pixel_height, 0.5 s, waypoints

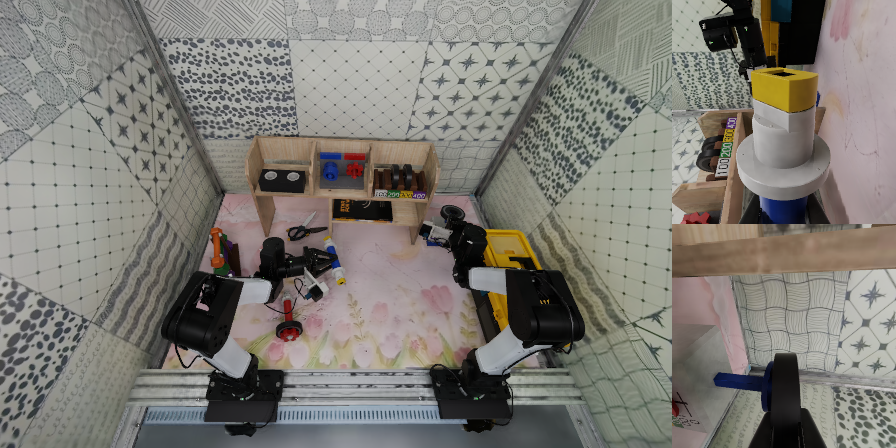R 397 704 584, 11 19 98, 5 -98 18, 16. L 1 714 427, 96 12 25, -11 99 -5, 24. Camera 881, 1 78 62, 100 -1 0

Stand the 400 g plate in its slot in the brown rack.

R462218305501509567484 L333261167500500500476
